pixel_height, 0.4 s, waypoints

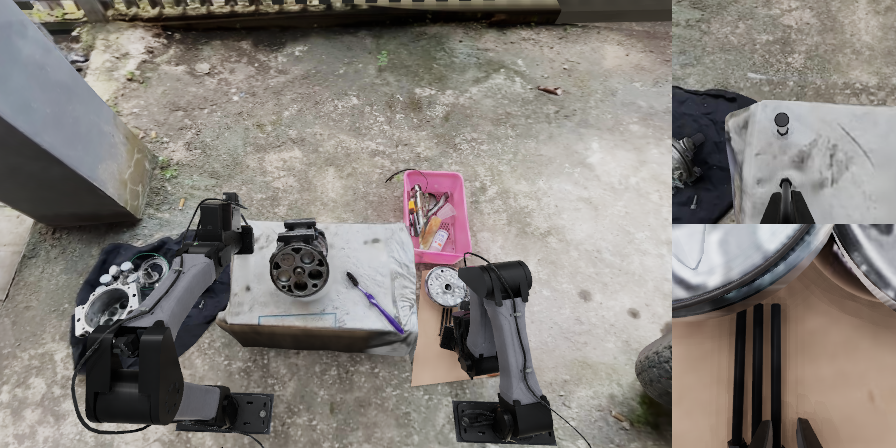R 344 1073 163, 10 90 42, 97 0 -24, 17. L -259 782 364, 0 82 57, 100 -1 1, 7. Camera 1106, -2 89 45, 100 2 0

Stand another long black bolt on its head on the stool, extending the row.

R451330021502500501499 L242235324500500500493
